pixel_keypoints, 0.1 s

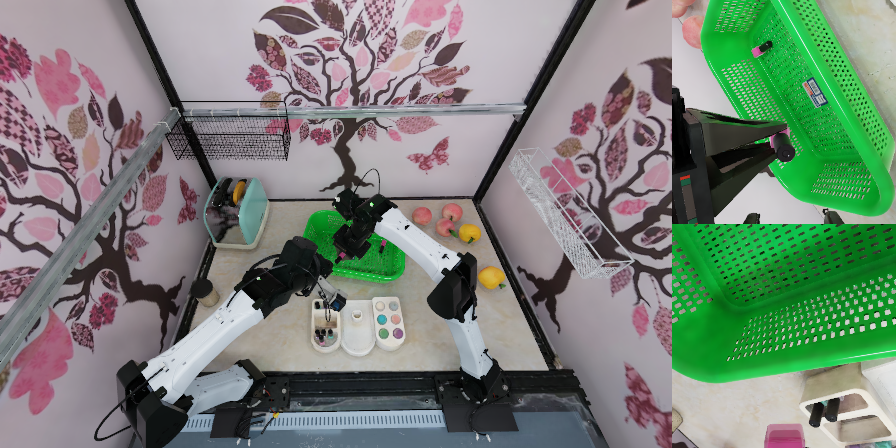R 20 96 838, -33 56 76, 78 62 -12, 17. L -27 121 744, 45 -3 89, -58 75 32, 30. Camera 887, -1 -64 -76

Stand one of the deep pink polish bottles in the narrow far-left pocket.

R523517472504548470509555471 L469577516487573515498552509
